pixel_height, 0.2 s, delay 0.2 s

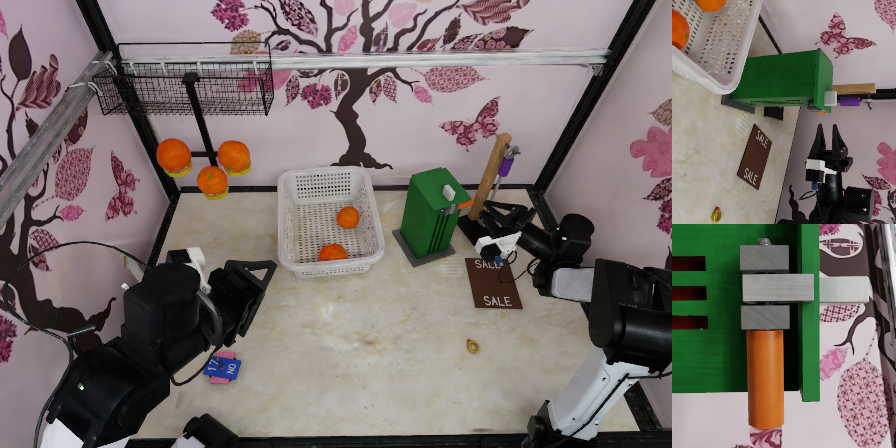R 344 659 606, -67 -1 74, -1 -100 -2, 34. L -115 504 318, 47 41 78, 39 -89 23, 59. Camera 873, 0 76 65, 100 1 0

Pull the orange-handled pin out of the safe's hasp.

R479205207498503501501 L262282369500500500501
